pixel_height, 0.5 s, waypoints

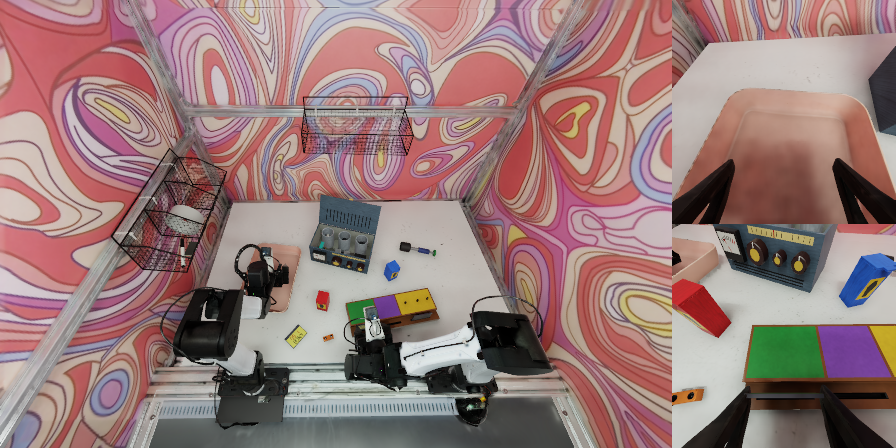R 98 829 261, -15 58 80, 98 0 18, 63. L -240 836 482, -4 52 85, 100 5 2, 91. Camera 886, 0 77 64, 100 0 0

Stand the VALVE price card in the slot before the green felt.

R367328052499500500485 L272267050
